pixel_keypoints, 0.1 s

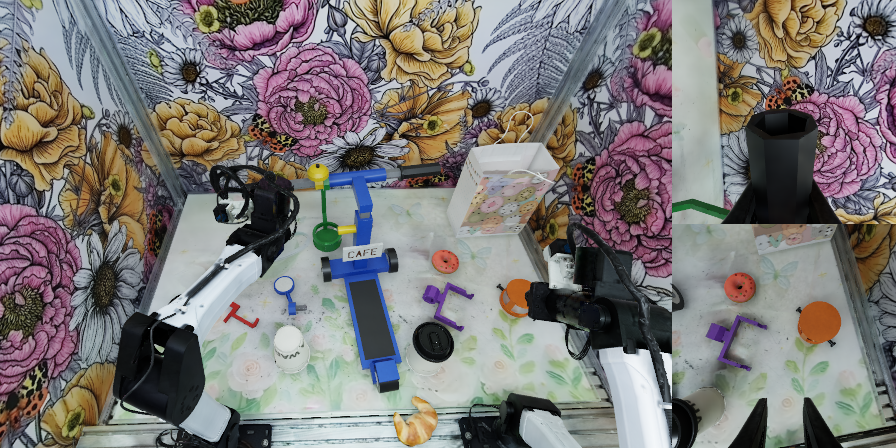R 406 148 686, 8 8 99, 99 12 -9, 26. L -169 -83 809, -28 -54 80, -6 -82 -57, 32. Camera 860, 0 -64 -77

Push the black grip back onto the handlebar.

R736624500686607500714612500 L446486501441435507443457498
